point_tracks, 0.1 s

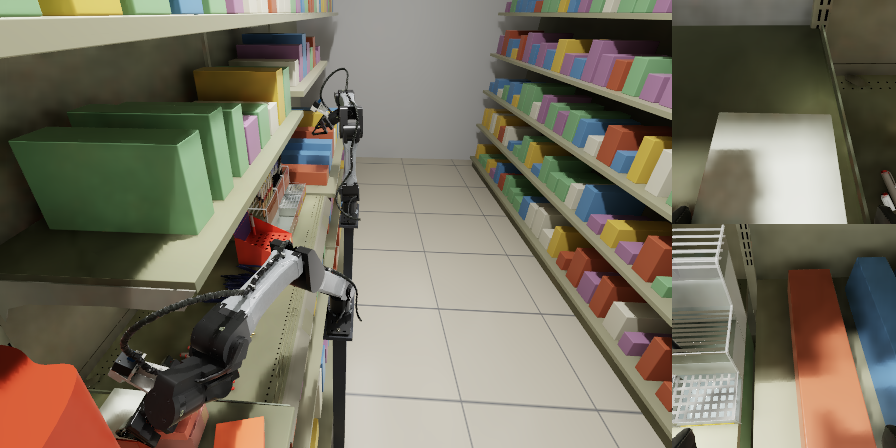R -98 -456 1742, -82 42 38, 11 -53 84, 93. L -349 322 638, -86 39 33, 9 -52 85, 92. Camera 804, 0 -86 -51
0: (336.3, 116.7, 1.697)
1: (314.0, 133.7, 1.695)
2: (317.7, 126.4, 1.790)
10: (188.2, 389.7, 0.598)
11: (155.7, 377.6, 0.685)
12: (120.2, 437.9, 0.590)

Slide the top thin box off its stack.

0: (336.3, 116.7, 1.697)
1: (314.0, 133.7, 1.694)
2: (317.7, 126.4, 1.789)
10: (186.3, 392.5, 0.600)
11: (153.4, 382.2, 0.686)
12: (118.8, 443.6, 0.589)
